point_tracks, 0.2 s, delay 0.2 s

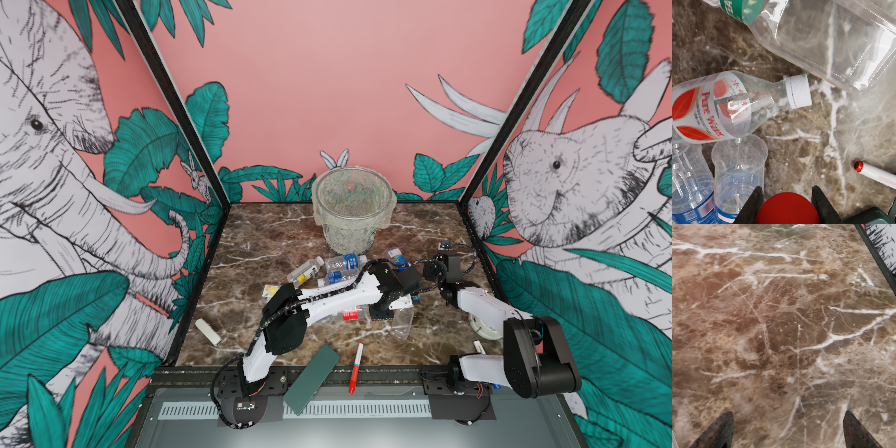R 378 156 917, 23 -14 96, 97 13 -22, 66. L 131 267 783, 4 52 86, 7 85 -52, 28. Camera 890, 0 -63 -78
0: (443.6, 277.2, 0.802)
1: (425.4, 264.1, 0.926)
2: (449.9, 267.9, 0.908)
10: (381.5, 298.1, 0.680)
11: (378.4, 315.8, 0.771)
12: (376.1, 300.2, 0.796)

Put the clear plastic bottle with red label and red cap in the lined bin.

0: (443.1, 276.7, 0.791)
1: (424.8, 265.3, 0.916)
2: (449.1, 269.8, 0.898)
10: (380.0, 285.6, 0.630)
11: (379.0, 298.3, 0.733)
12: (377.9, 283.5, 0.749)
